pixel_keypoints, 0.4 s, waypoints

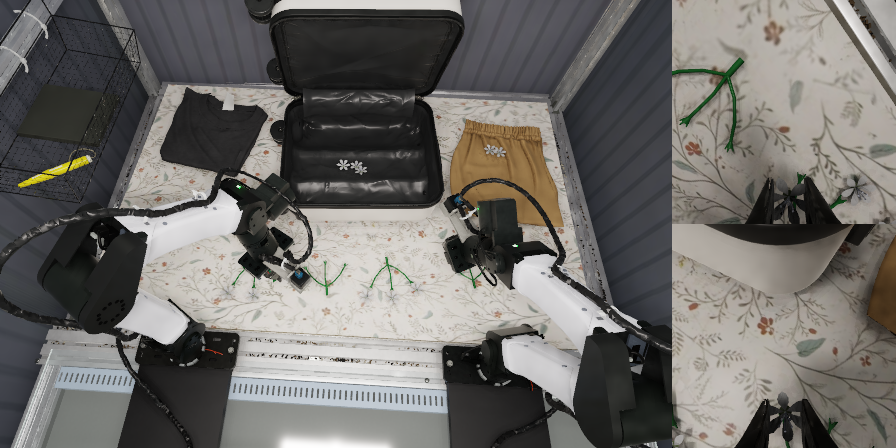R 252 46 888, -23 -5 97, 90 -38 19, 22. L -116 105 859, 25 61 76, -65 68 -34, 22. Camera 862, 0 -47 -88

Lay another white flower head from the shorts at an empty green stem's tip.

R641547517604542514617532514 L423540519440598513451581512
